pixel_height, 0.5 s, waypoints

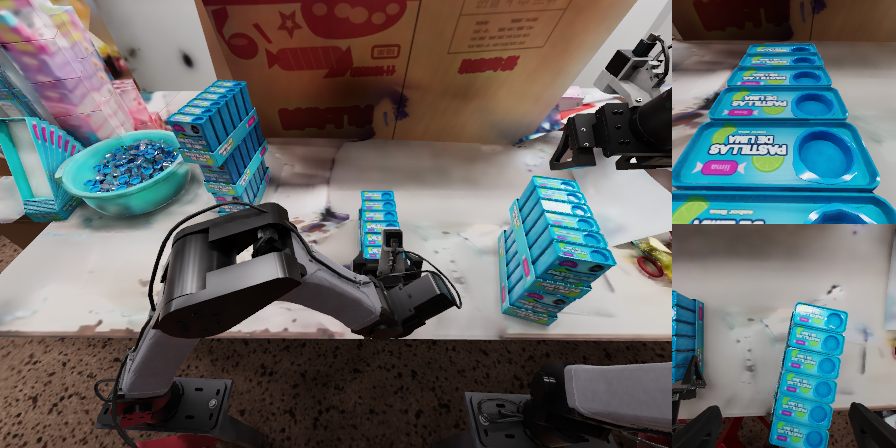R 364 249 341, 3 87 49, 100 0 -5, 92. L 90 510 367, 0 28 96, 100 2 0, 91. Camera 564, -2 74 67, 100 3 0

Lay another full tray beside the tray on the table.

R591161315 L388227144499514505501
